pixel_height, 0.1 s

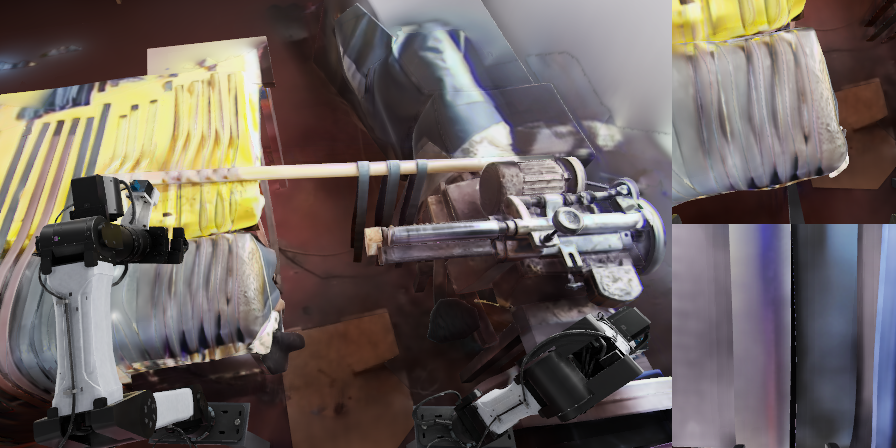R 554 960 243, 33 94 9, 10 6 -99, 37. L -361 660 388, 2 88 48, 100 0 -3, 95. Camera 974, -2 83 55, 100 2 0

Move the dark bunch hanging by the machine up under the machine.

R583355014501503498499 L161246314
